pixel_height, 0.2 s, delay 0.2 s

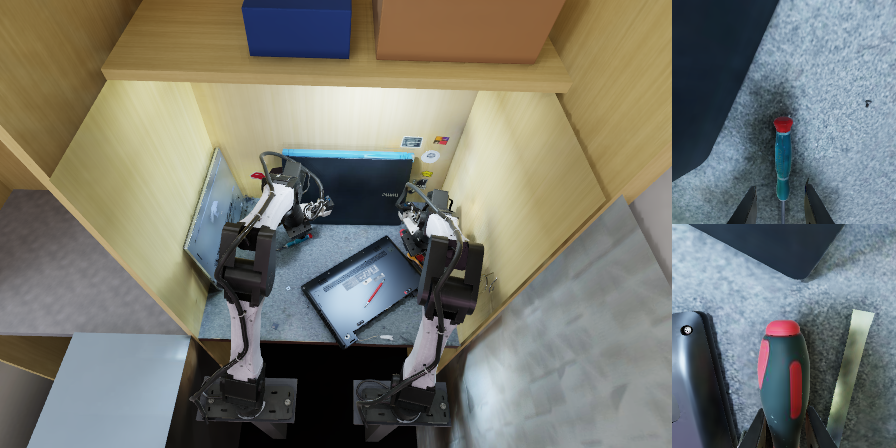R 246 955 567, -7 95 30, 91 -7 42, 25. L -88 916 590, 12 98 14, 46 7 -89, 29. Camera 973, 2 83 56, 100 -2 0

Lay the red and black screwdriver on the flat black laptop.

R415237071503502501475 L299232057500500500501
